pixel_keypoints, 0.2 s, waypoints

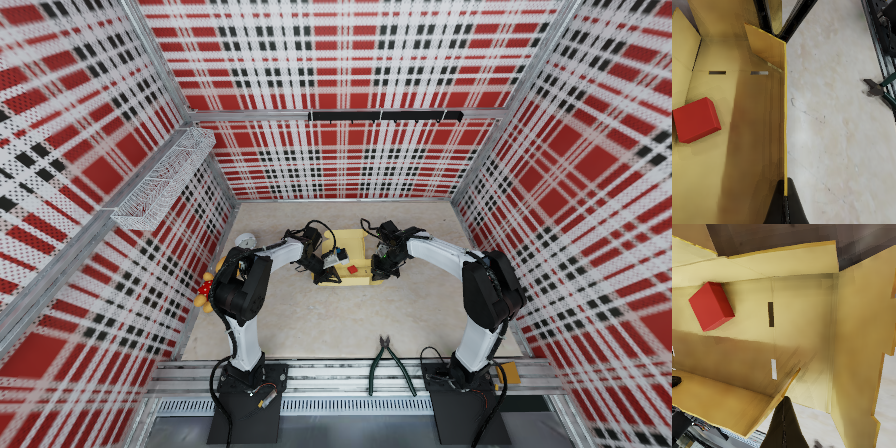R 143 199 790, -38 67 64, 92 33 20, 0. L 7 206 783, 73 59 35, 1 50 -86, 2. Camera 799, -1 -64 -77

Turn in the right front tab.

R551549513531575512536577513 L477558500502585506502582494
